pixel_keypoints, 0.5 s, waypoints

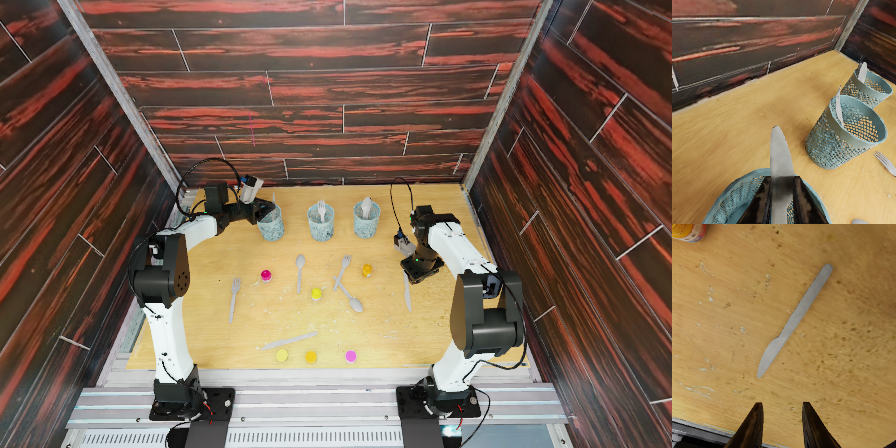R 232 158 870, 1 63 78, 88 -38 30, 28. L -219 -61 1004, 76 -20 61, 64 40 -66, 15. Camera 881, -1 -62 -78

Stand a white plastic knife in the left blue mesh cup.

R589547500572588498587575501 L399484498435475500431470493
